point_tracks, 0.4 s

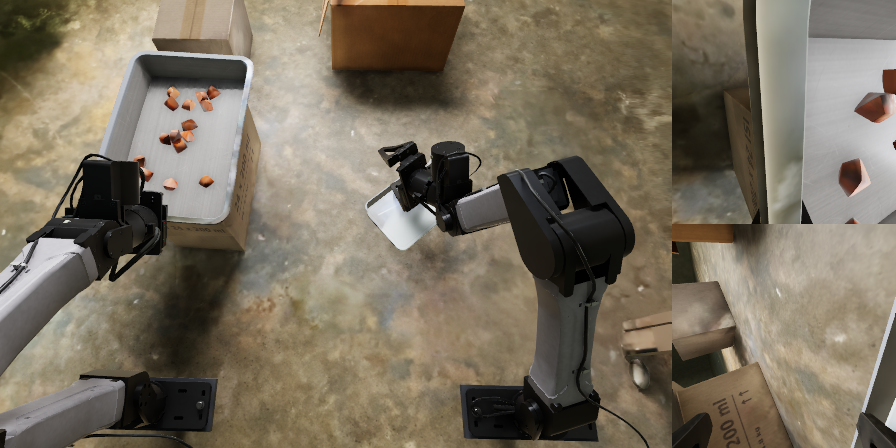R 118 -119 869, -52 -41 75, 34 70 62, 92. L -321 -15 719, -11 -15 98, 8 -99 -15, 9. Camera 879, -1 -35 -94
0: (428.8, 188.0, 0.779)
1: (383.5, 148.1, 0.834)
2: (396.8, 188.8, 0.903)
10: (131.7, 226.1, 0.601)
11: (157.9, 207.6, 0.717)
12: (157.7, 223.3, 0.721)

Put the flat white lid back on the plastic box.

0: (467.7, 207.3, 0.725)
1: (412.5, 161.8, 0.757)
2: (421.3, 198.8, 0.841)
10: (125.5, 223.5, 0.583)
11: (153.7, 208.6, 0.700)
12: (153.6, 219.9, 0.702)
